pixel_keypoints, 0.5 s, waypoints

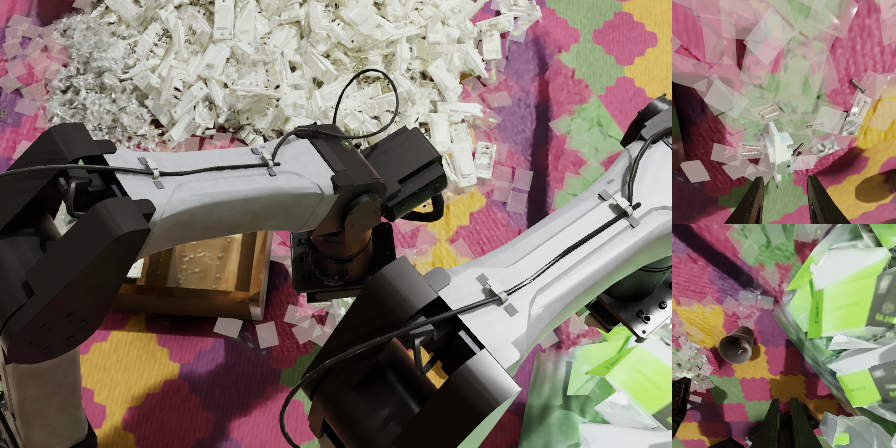R 226 78 739, -2 48 88, 62 69 -36, 9. L 11 70 892, 5 44 90, 100 -9 -1, 33. Camera 870, 0 -47 -88

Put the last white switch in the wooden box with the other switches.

R798539500743615499763646501 L510540493540605494490612495
